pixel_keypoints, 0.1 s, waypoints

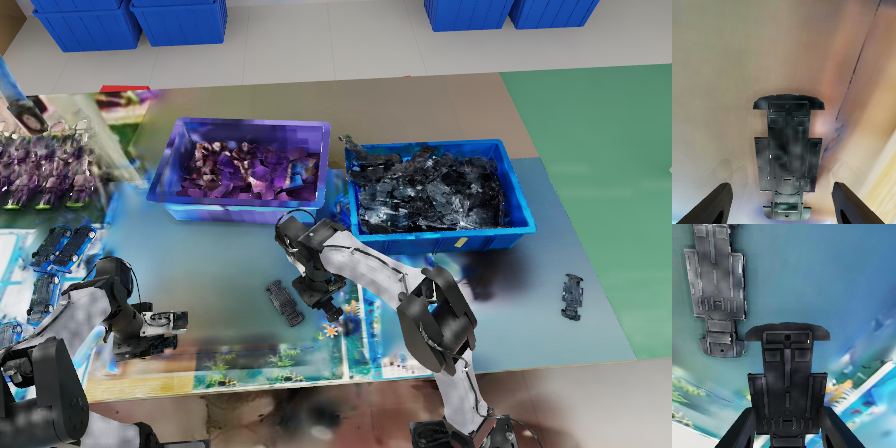R -35 162 922, -2 53 85, 78 -52 34, 45. L -428 263 919, -1 56 83, 21 81 -55, 71. Camera 932, -1 -56 -83

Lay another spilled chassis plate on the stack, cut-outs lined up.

R463575507457620507479600502 L288648497310704500312649496
